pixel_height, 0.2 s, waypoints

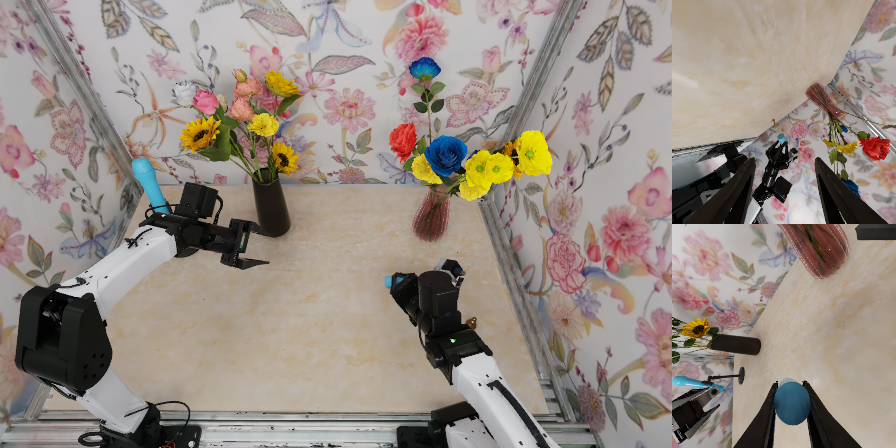R 144 711 432, -23 49 84, 60 75 -27, 29. L -163 679 499, 79 59 20, 22 -56 80, 59. Camera 870, 0 76 65, 100 0 0

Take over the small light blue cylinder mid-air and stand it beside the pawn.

R418293144486498473472 L266249192500500500501
